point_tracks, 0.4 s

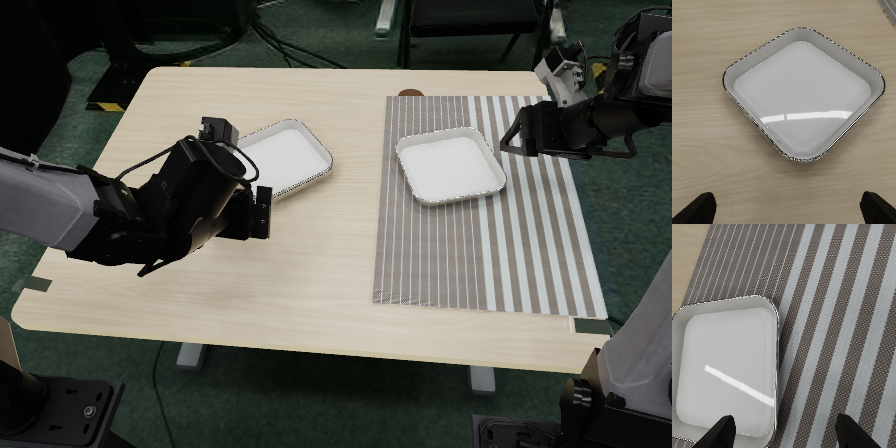R 283 -119 707, -34 9 93, 94 1 34, 64. L -141 -39 672, 18 -27 95, 98 13 -15, 92. Camera 567, -5 -61 -79
0: (593.8, 121.0, 0.595)
1: (502.2, 142.2, 0.693)
2: (547.3, 146.3, 0.722)
10: (198.3, 218.2, 0.559)
11: (274.7, 201.4, 0.664)
12: (199.9, 192.1, 0.681)

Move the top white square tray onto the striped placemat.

0: (598.8, 108.2, 0.580)
1: (504.4, 130.6, 0.678)
2: (550.7, 133.9, 0.707)
10: (198.4, 218.1, 0.559)
11: (274.7, 201.2, 0.664)
12: (200.0, 191.9, 0.681)
